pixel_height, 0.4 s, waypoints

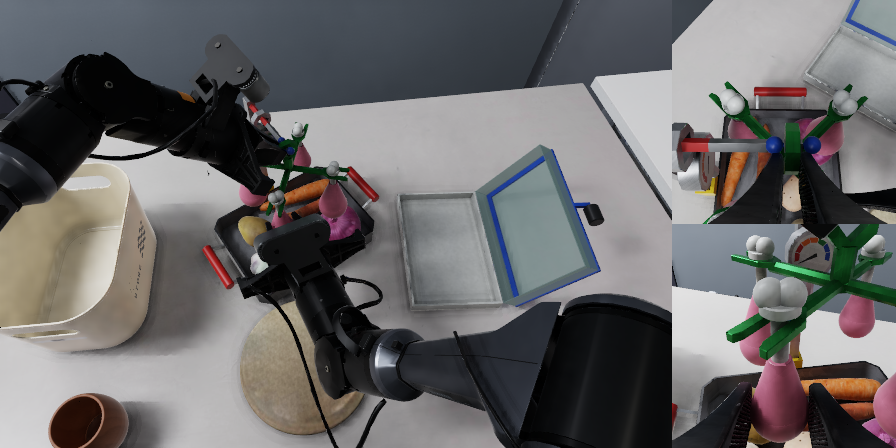R -69 501 310, -42 25 87, 90 1 43, 31. L -80 412 367, 58 71 39, 57 -1 -82, 8. Camera 639, 0 85 53, 100 0 0

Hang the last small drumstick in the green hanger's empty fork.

R285228135500500499490 L272151227500500500492
